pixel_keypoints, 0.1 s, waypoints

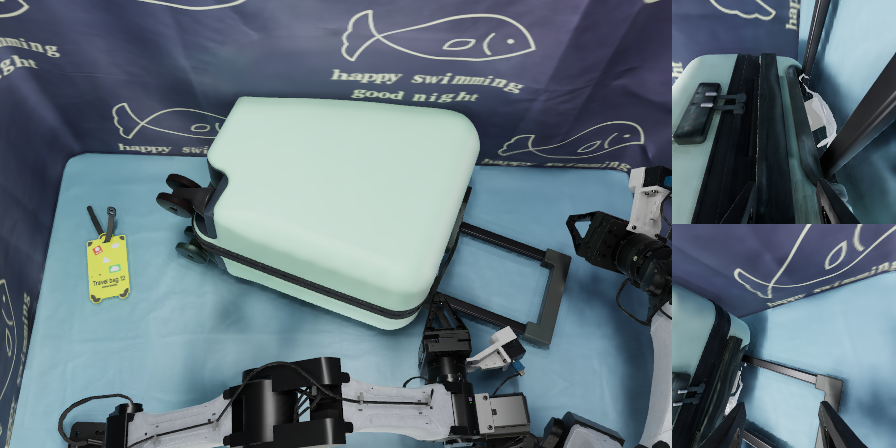R 361 5 955, -27 -35 90, 89 26 37, 53. L 155 127 1014, -4 -85 53, 1 53 85, 42. Camera 1061, 0 -40 -92

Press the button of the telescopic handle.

R808555500733495500768514499 L613737495599639501604609499
